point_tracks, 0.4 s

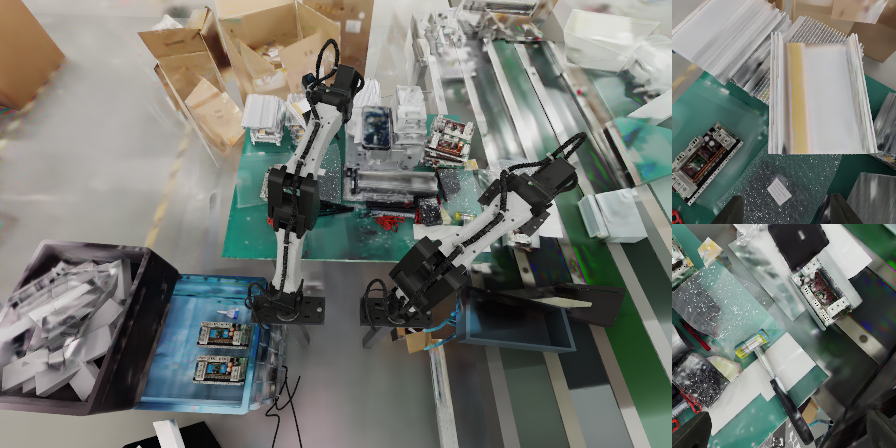R 437 -38 779, 37 3 93, 72 62 -30, 94. L -59 -300 898, -37 -19 91, 84 -49 24, 51. Camera 905, 2 -46 -89
0: (517.2, 205.0, 0.668)
1: (488.9, 195.7, 0.797)
2: (529.1, 222.9, 0.762)
10: (330.4, 115.7, 0.788)
11: (326.2, 116.2, 0.906)
12: (305.5, 126.2, 0.889)

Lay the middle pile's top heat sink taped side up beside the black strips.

0: (517.3, 205.0, 0.668)
1: (488.9, 195.7, 0.797)
2: (529.1, 222.9, 0.762)
10: (327.6, 115.6, 0.798)
11: (322.0, 116.2, 0.915)
12: (301.7, 125.4, 0.896)
